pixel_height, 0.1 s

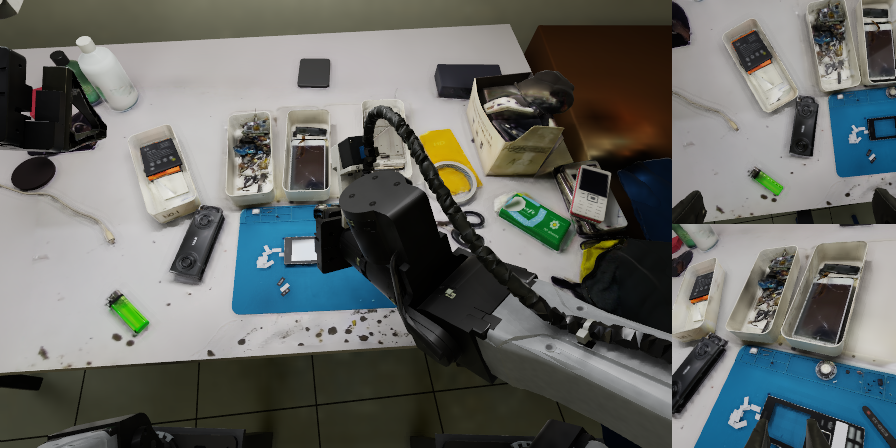R -17 421 243, -46 54 70, 89 29 36, 22. L -270 248 237, 2 88 47, 100 1 -5, 93. Camera 549, -1 88 48, 100 1 0

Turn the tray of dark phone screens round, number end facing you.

R329207122482523506499 L044127301
